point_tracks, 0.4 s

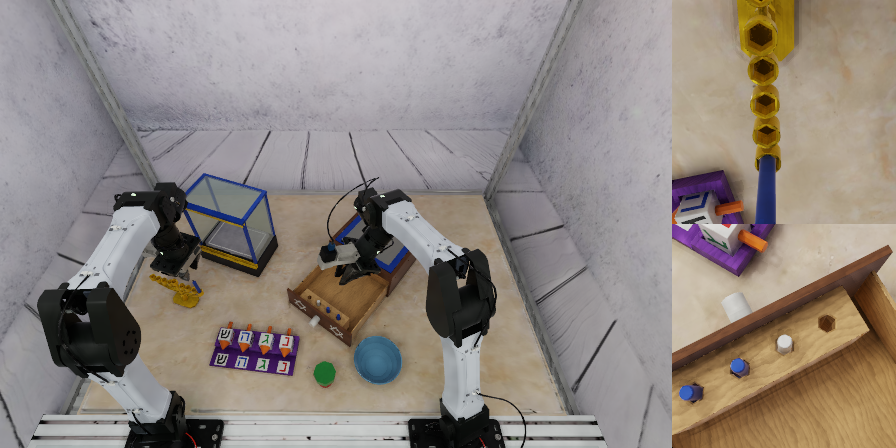R 14 131 856, -55 71 44, -41 -69 59, 24. L -356 116 846, 1 62 79, 32 -75 58, 32. Camera 879, 0 -65 -76
0: (370.7, 244.1, 0.803)
1: (345.4, 284.6, 0.843)
2: (337.8, 270.7, 0.869)
10: (170.0, 243.4, 0.752)
11: (194.7, 263.1, 0.862)
12: (182.7, 280.8, 0.831)

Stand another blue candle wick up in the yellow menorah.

0: (369.9, 253.6, 0.793)
1: (347.9, 295.9, 0.833)
2: (338.8, 282.1, 0.858)
10: (146.6, 265.3, 0.667)
11: (196.8, 261.0, 0.781)
12: (182.6, 290.3, 0.770)
